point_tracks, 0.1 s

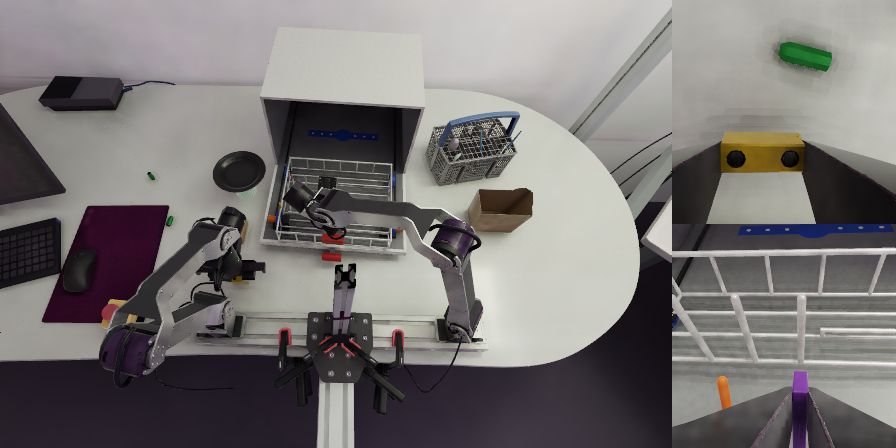R -15 -73 949, 7 -30 95, 100 8 -5, 7. L -252 144 915, -1 50 87, 100 -1 2, 42. Camera 920, 1 -48 -88
0: (325.9, 209.0, 0.835)
1: (325.3, 196.9, 0.950)
2: (335.3, 197.7, 0.948)
10: (227.7, 260.2, 0.811)
11: (251.4, 278.8, 0.915)
12: (227.7, 279.0, 0.914)

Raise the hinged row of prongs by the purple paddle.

0: (325.6, 218.2, 0.831)
1: (325.5, 200.4, 0.941)
2: (334.9, 201.1, 0.940)
10: (230.5, 247.9, 0.798)
11: (247.1, 267.6, 0.903)
12: (239.3, 268.2, 0.902)
